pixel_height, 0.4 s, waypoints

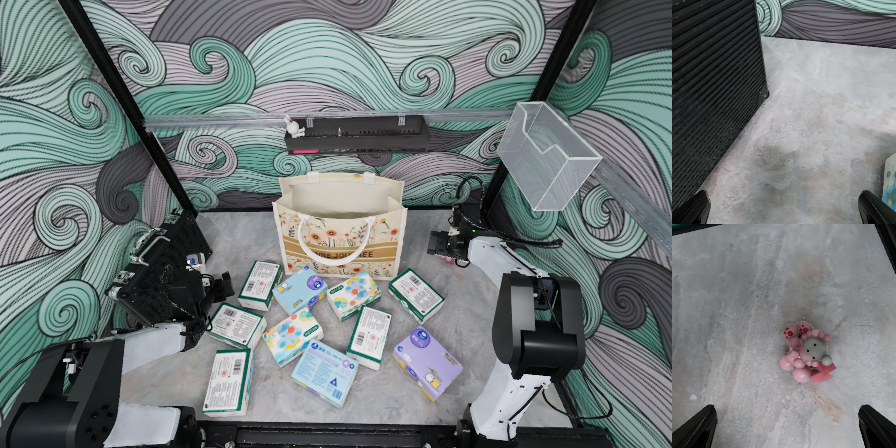R 319 695 534, 13 81 57, 97 2 -26, 94. L -392 707 450, -23 47 85, 97 2 25, 94. Camera 802, -3 73 68, 100 4 0

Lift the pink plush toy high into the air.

R453248092486508502500 L210278096
